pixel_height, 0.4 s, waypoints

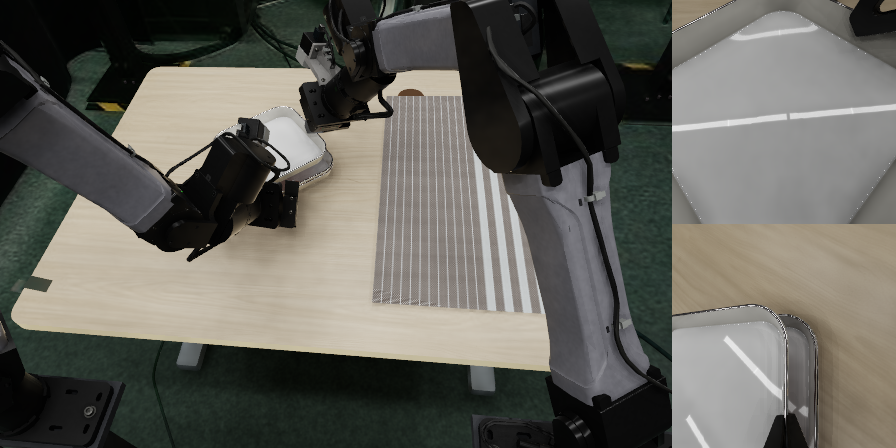R -66 502 595, -53 78 34, 79 32 51, 2. L -140 545 497, 16 59 79, 98 1 -20, 92. Camera 567, -4 79 61, 100 5 0

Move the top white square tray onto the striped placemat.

R311116082502500502498
